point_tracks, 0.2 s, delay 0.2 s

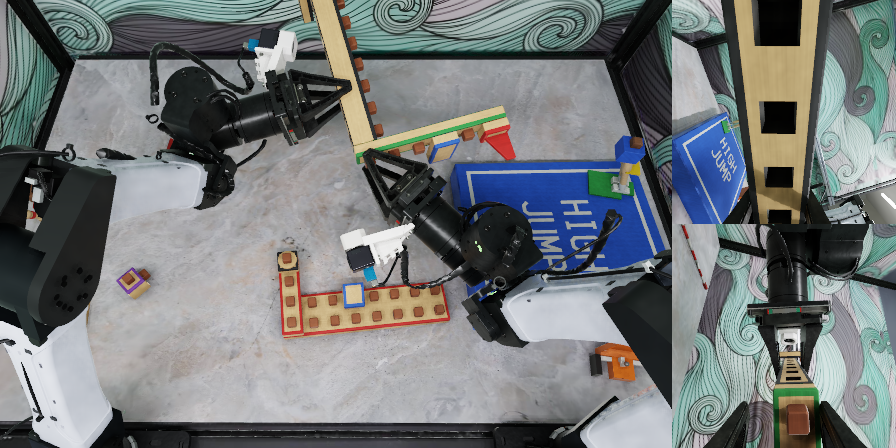R 46 -76 601, -70 -68 19, -5 -22 -97, 50. L 7 -171 612, 97 -26 -2, -7 -18 -98, 31. Camera 717, 0 -45 -89
0: (442.0, 229.0, 0.578)
1: (371.5, 173.8, 0.635)
2: (373.0, 154.8, 0.567)
10: (253.3, 117.7, 0.615)
11: (340.2, 84.1, 0.587)
12: (342.6, 102.1, 0.637)

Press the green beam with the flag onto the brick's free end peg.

0: (477.4, 246.5, 0.552)
1: (399.7, 189.7, 0.612)
2: (407.5, 167.1, 0.544)
10: (253.2, 122.0, 0.620)
11: (340.3, 93.2, 0.599)
12: (341.5, 104.6, 0.636)
